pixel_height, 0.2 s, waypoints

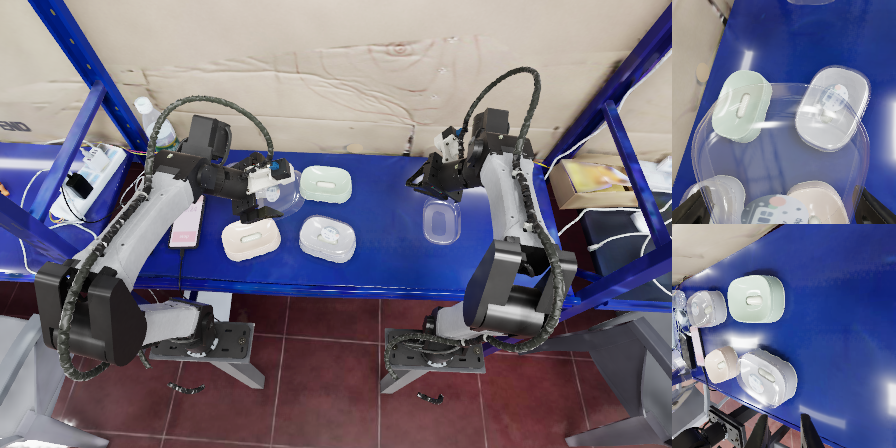R 180 669 462, -55 77 33, 79 61 -10, 21. L -114 671 437, 64 72 27, 15 23 -96, 88. Camera 848, 2 88 48, 100 -2 0

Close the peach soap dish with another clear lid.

R423194150518494477501 L262203153485493523488
